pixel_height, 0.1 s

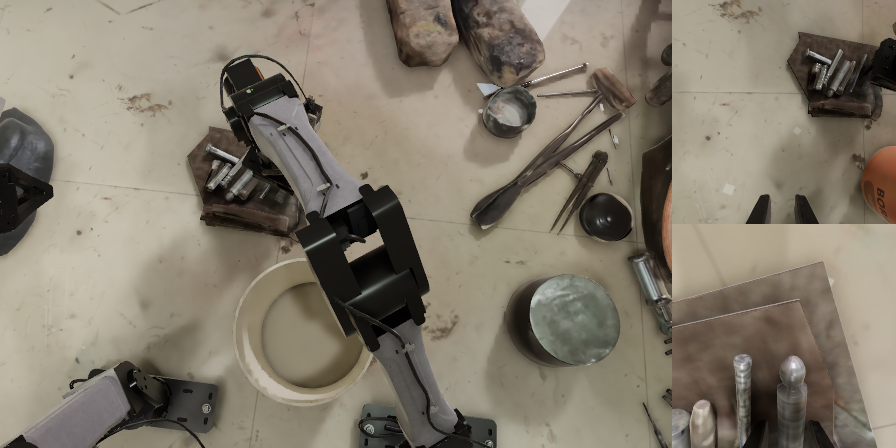R -84 726 272, 0 100 0, 90 -1 -44, 25. L -343 488 171, 23 89 40, 97 -20 -12, 16. Camera 749, 0 97 26, 100 0 0

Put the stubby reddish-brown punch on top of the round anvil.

R287181027500500500504 L035191261500500500499
